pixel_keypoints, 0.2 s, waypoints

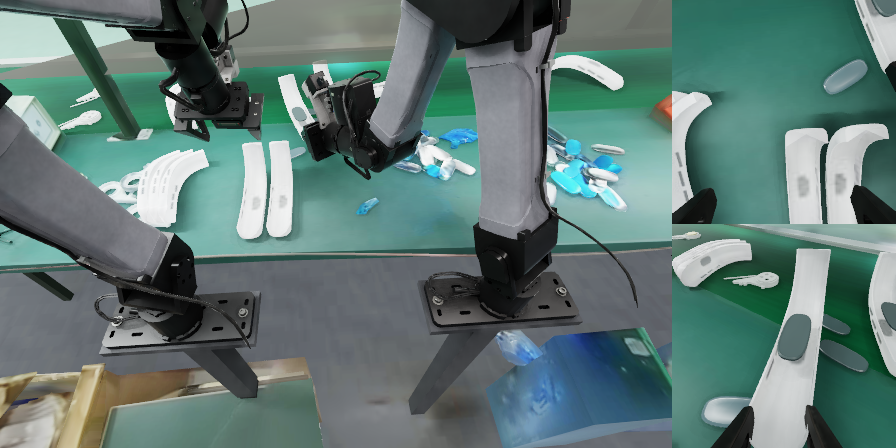R -49 -196 690, -52 -33 79, 82 -46 34, 37. L -184 -161 575, 3 31 95, 100 -1 -3, 91. Camera 458, -3 -64 -77

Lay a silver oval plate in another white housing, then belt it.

R496356536462350534469346516 L368292500428364500365365500
